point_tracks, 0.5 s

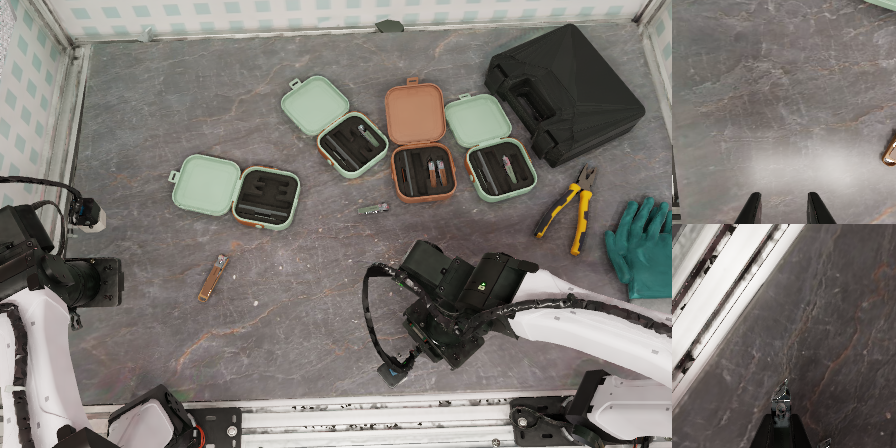R 128 182 804, -22 51 83, -64 -72 27, 10. L -340 83 812, 1 5 100, 100 -3 -1, 28. Camera 880, -2 -37 -93
0: (455.3, 317.5, 0.704)
1: (429.4, 355.1, 0.800)
2: (415.6, 339.2, 0.808)
10: (68.3, 284.7, 0.692)
11: (124.5, 279.0, 0.812)
12: (92.6, 279.8, 0.812)

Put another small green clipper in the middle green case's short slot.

0: (451.3, 273.6, 0.713)
1: (418.5, 310.2, 0.811)
2: (412.0, 296.4, 0.819)
10: (68.3, 284.7, 0.692)
11: (124.4, 279.0, 0.812)
12: (92.6, 279.8, 0.812)
